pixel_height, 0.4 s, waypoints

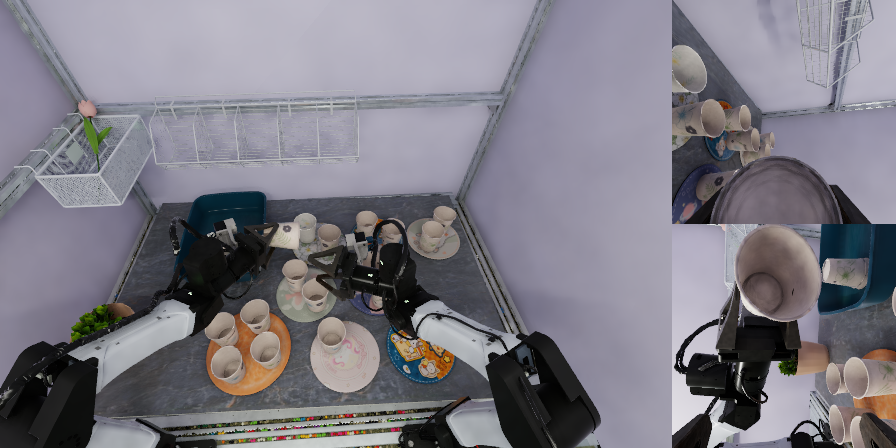R -41 587 374, -94 11 31, 14 99 7, 92. L -151 575 465, 57 12 82, 18 -98 2, 58. Camera 818, 0 76 66, 100 0 0

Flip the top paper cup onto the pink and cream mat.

R315255256492505517501 L291240257501503478489
